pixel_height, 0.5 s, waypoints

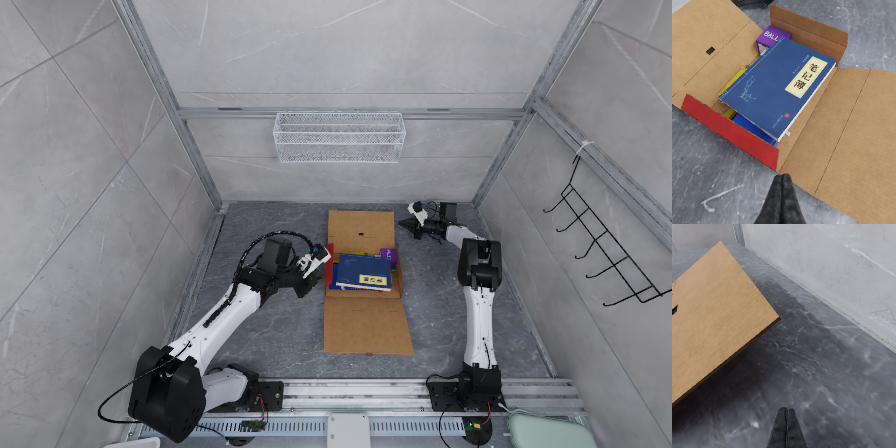R 275 859 717, -86 30 40, 43 3 90, 0. L -41 716 395, 68 64 36, 48 -1 -88, 0. Camera 889, 1 77 64, 100 -1 0

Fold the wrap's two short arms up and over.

R406222063499500497500 L320276173500500500500
